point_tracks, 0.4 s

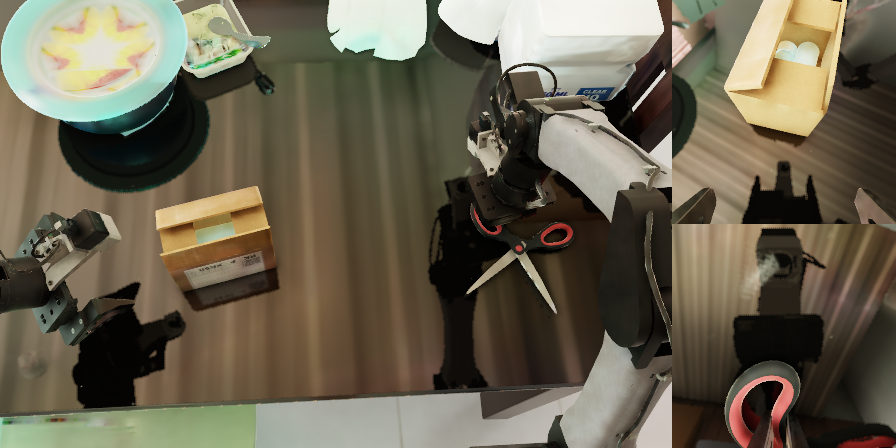R 230 -11 928, -1 40 92, 96 -26 13, 9. L -278 60 787, 59 -5 81, 51 80 -32, 92. Camera 858, 4 -39 -92
0: (519.4, 177.3, 0.818)
1: (487.0, 218.9, 0.926)
2: (505.9, 213.6, 0.930)
10: (9.2, 285.7, 0.690)
11: (126.2, 311.6, 0.769)
12: (89.5, 236.0, 0.805)

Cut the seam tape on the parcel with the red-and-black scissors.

0: (519.8, 178.4, 0.817)
1: (481.8, 221.7, 0.924)
2: (510.3, 213.8, 0.930)
10: (9.3, 285.7, 0.690)
11: (126.4, 311.7, 0.769)
12: (89.6, 236.1, 0.805)
